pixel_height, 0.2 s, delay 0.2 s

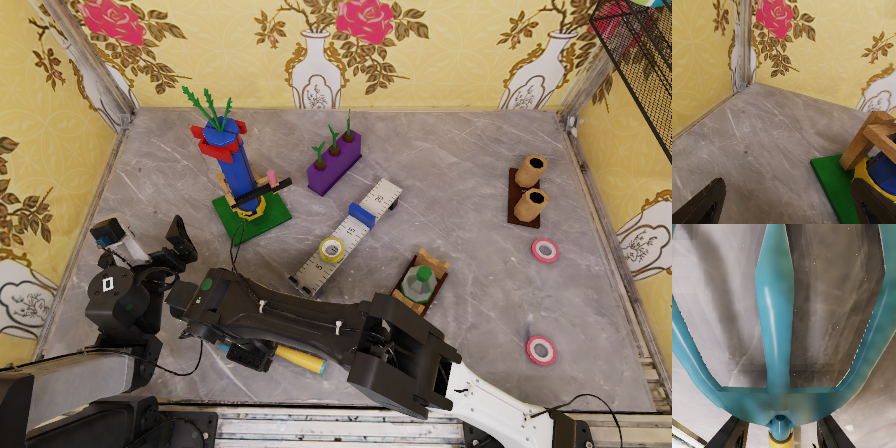R -132 707 138, 13 99 -5, 35 0 94, 45. L -342 589 321, -19 15 97, 96 -18 21, 90. Camera 726, -2 87 49, 100 2 0

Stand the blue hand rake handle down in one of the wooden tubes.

R274348016499500499501
